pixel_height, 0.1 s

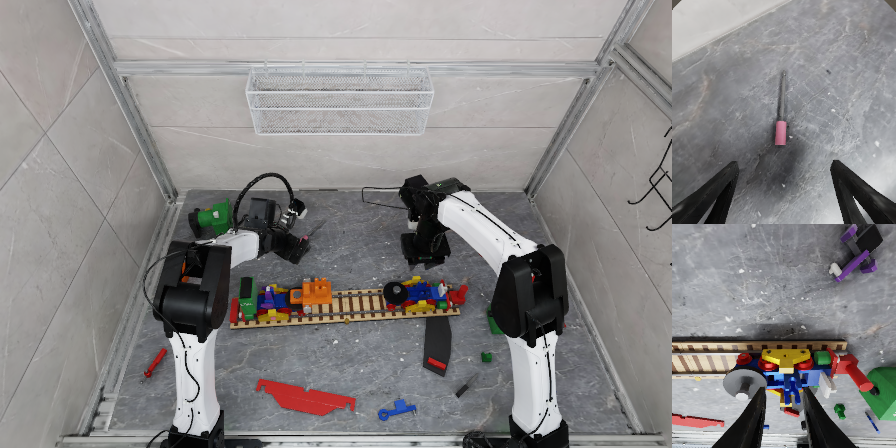R 206 772 513, 0 100 1, 100 0 8, 35. L -109 839 636, 39 74 54, 80 2 -59, 88. Camera 888, 1 77 64, 100 -1 0

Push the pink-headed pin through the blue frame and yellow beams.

R419265116500500500501 L293239051501501498501
